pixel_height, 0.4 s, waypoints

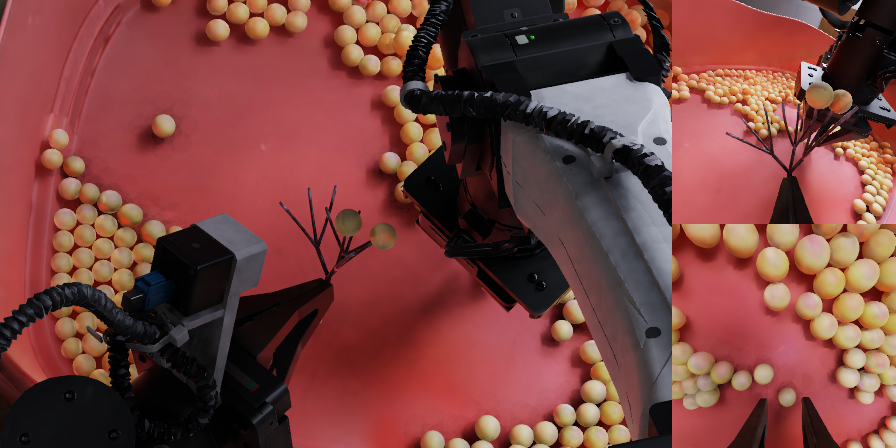R 82 768 223, 0 100 0, 70 0 -72, 24. L -23 715 183, 69 26 68, 72 -29 -63, 0. Camera 792, -1 95 30, 100 1 0

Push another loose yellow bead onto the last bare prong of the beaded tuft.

R492263015500499501499 L313300078499501500500
